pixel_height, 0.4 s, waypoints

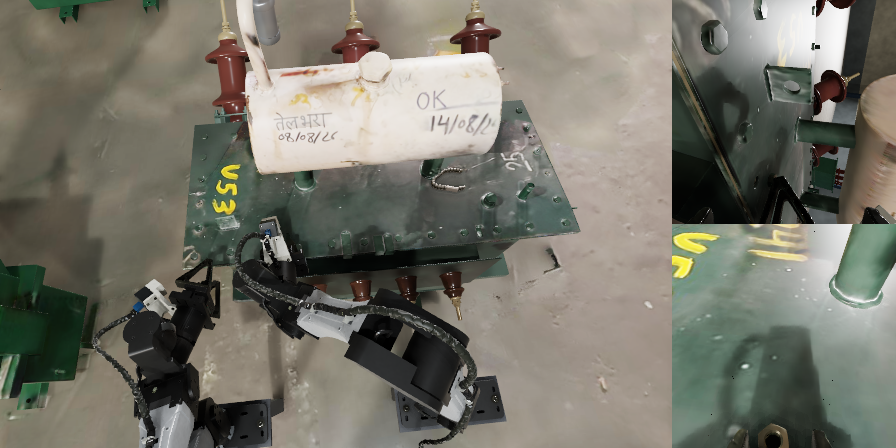R -132 782 287, -14 47 87, 98 -6 19, 31. L -259 737 197, 18 34 92, 5 -94 34, 71. Camera 803, -1 92 38, 100 1 0

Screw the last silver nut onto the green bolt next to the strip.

R280243002486488502501 L211276066500500500501
